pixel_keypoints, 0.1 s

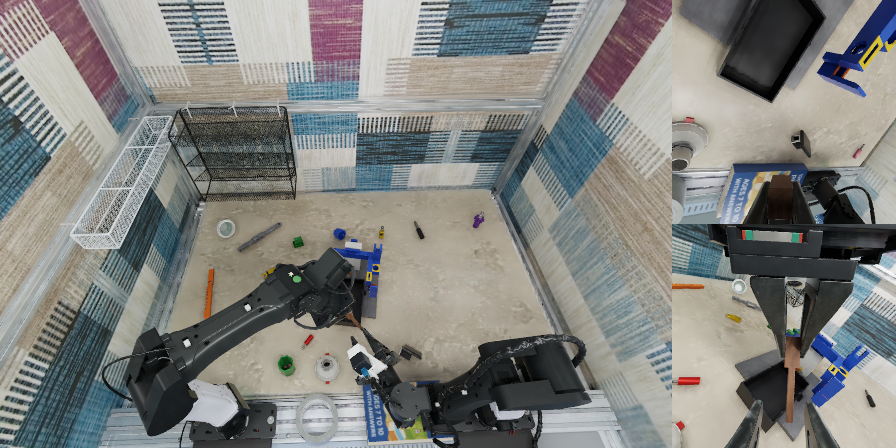R 57 265 756, -47 -66 59, 77 -63 -9, 29. L 23 211 777, 43 42 80, 78 -62 -10, 13. Camera 915, -2 -62 -79

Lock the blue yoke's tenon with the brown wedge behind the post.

R557742499519679502537659500 L487613500513626501506634499
